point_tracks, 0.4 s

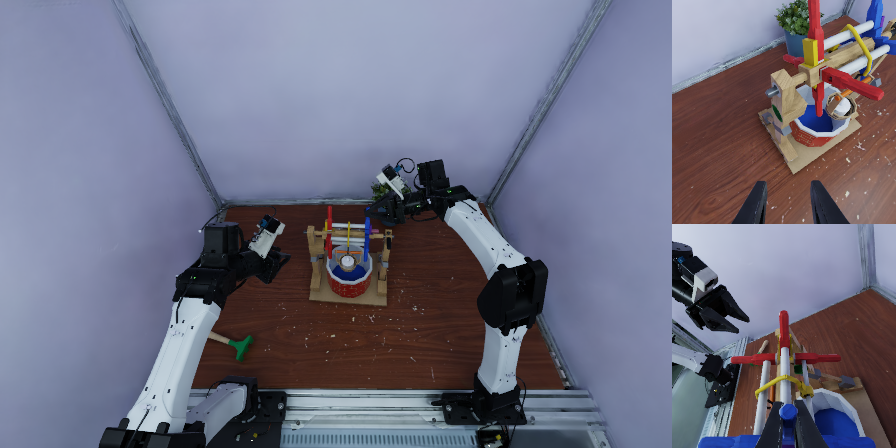R 89 -32 767, -96 20 18, 9 -40 91, 10. L -139 78 724, 53 -11 84, 79 43 -44, 34. Camera 895, -3 -64 -77
0: (414.0, 202.9, 0.745)
1: (369.1, 214.4, 0.753)
2: (369.0, 210.3, 0.781)
10: (243.9, 265.6, 0.623)
11: (289.0, 259.7, 0.712)
12: (274.2, 249.6, 0.735)

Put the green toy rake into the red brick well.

0: (414.9, 202.5, 0.750)
1: (370.2, 213.0, 0.762)
2: (370.1, 210.8, 0.781)
10: (243.4, 271.4, 0.621)
11: (284.8, 259.3, 0.719)
12: (267.4, 253.2, 0.738)
